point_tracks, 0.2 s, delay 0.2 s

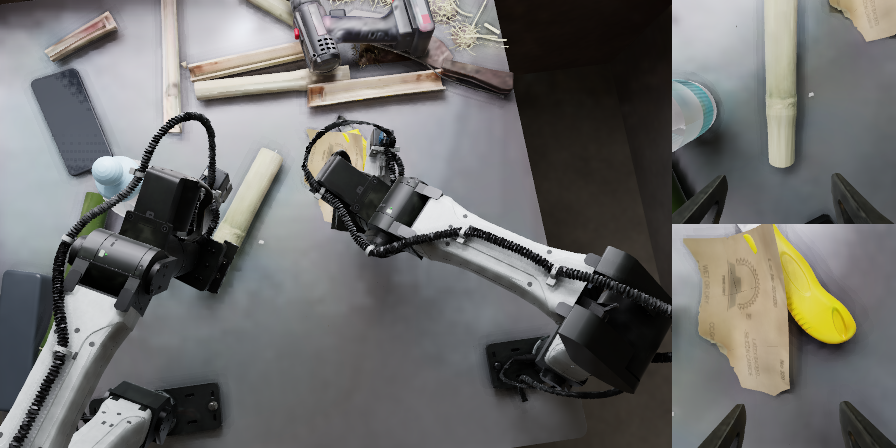R 45 -28 901, -10 -11 99, 99 10 11, 63. L -187 31 814, 10 -4 99, 90 43 -8, 75. Camera 949, 0 -17 -99
0: (378.5, 213.4, 0.782)
1: (338.4, 203.2, 0.896)
2: (391.6, 208.6, 0.905)
10: (167.9, 254.1, 0.694)
11: (231.9, 261.0, 0.810)
12: (171.3, 231.5, 0.817)

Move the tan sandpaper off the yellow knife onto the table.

0: (370.2, 205.8, 0.810)
1: (339.8, 197.7, 0.925)
2: (375.6, 201.0, 0.932)
10: (168.0, 254.1, 0.695)
11: (231.9, 261.1, 0.810)
12: (171.4, 231.6, 0.817)
